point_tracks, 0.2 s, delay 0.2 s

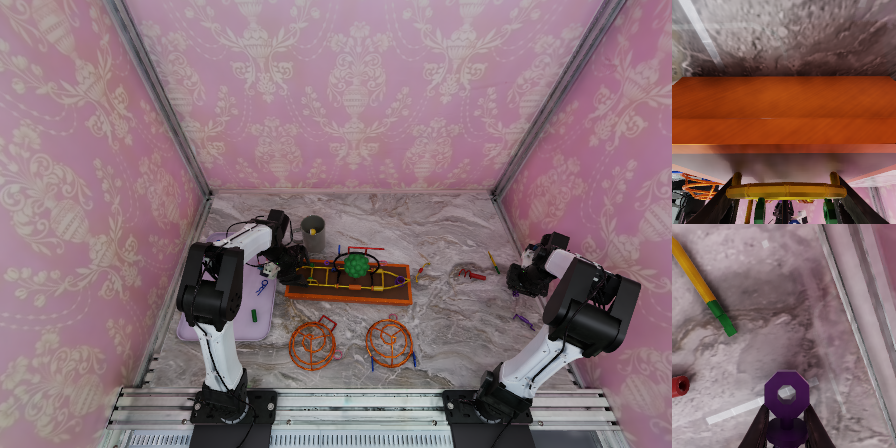R 547 193 929, 9 44 89, 91 33 -25, 25. L -92 154 931, 52 56 64, 7 -78 62, 65. Camera 882, 0 -63 -78
0: (535.0, 276.0, 0.822)
1: (507.7, 284.6, 0.934)
2: (523.4, 290.3, 0.923)
10: (280.6, 255.2, 0.854)
11: (307.6, 262.6, 0.958)
12: (303.9, 287.2, 0.905)

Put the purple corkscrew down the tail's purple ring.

0: (537.4, 272.9, 0.812)
1: (514.1, 282.8, 0.923)
2: (521.1, 285.3, 0.918)
10: (280.5, 255.3, 0.854)
11: (307.4, 263.1, 0.956)
12: (303.8, 286.7, 0.906)
